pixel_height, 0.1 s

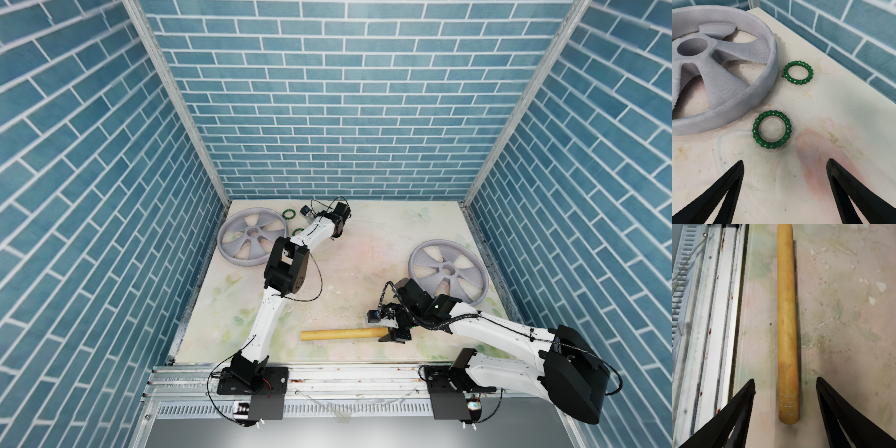R 150 814 240, -58 82 -3, -5 0 100, 60. L -95 821 636, -55 67 50, 63 -6 77, 82. Camera 879, 1 77 63, 100 -1 0

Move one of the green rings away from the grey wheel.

R380329065 L308233054496497505499
